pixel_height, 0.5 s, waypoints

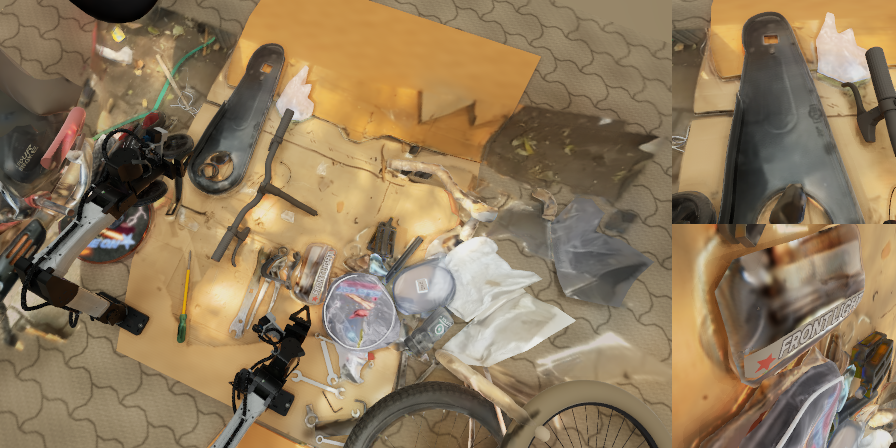R -107 1152 -62, 28 65 71, 31 -76 58, 94. L -469 977 437, 43 45 78, 88 0 -48, 81. Camera 1244, 0 98 21, 100 0 0

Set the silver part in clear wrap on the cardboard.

R300316100506490491500 L178148267500500500501
